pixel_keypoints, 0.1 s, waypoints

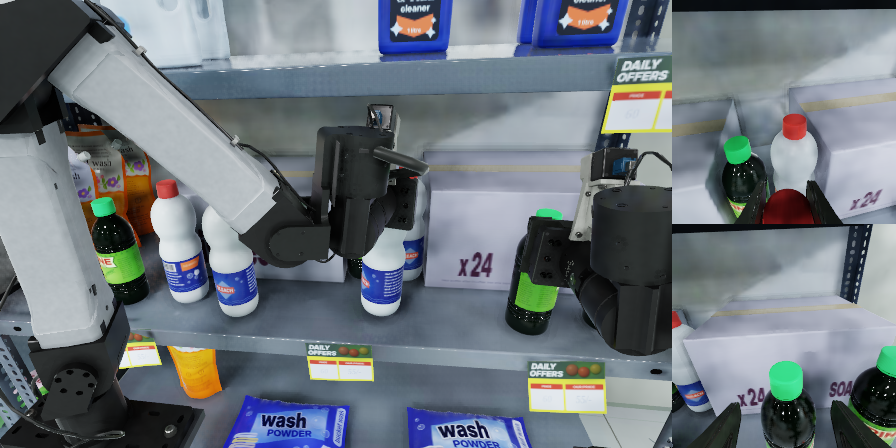R 276 5 468, 20 -39 90, 98 8 -18, 64. L 76 -59 552, 33 -36 87, 94 14 -30, 29. Camera 410, -4 -90 -43

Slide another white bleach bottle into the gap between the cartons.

R764583508685506510764511503 L556464473578419485564419469
